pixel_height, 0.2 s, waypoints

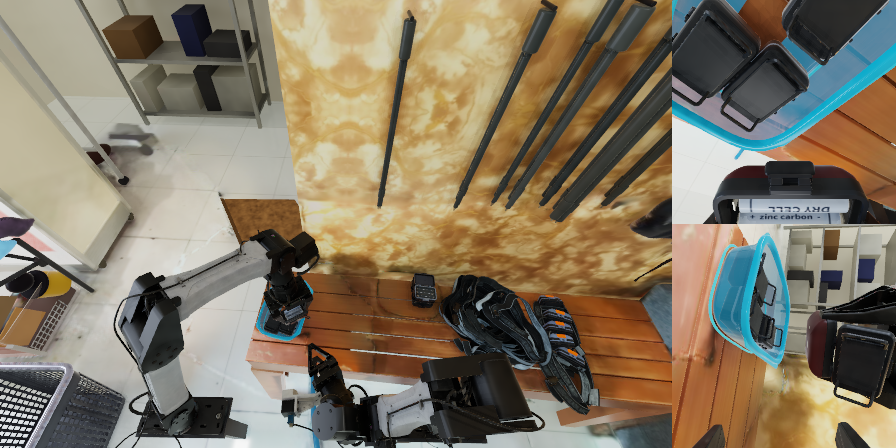R -55 749 201, -48 24 84, -12 -97 21, 62. L -113 727 298, 11 97 -21, 87 1 49, 61. Camera 846, 0 77 64, 100 0 0

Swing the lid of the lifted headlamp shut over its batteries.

R315355097500500500501 L294312119501500500490
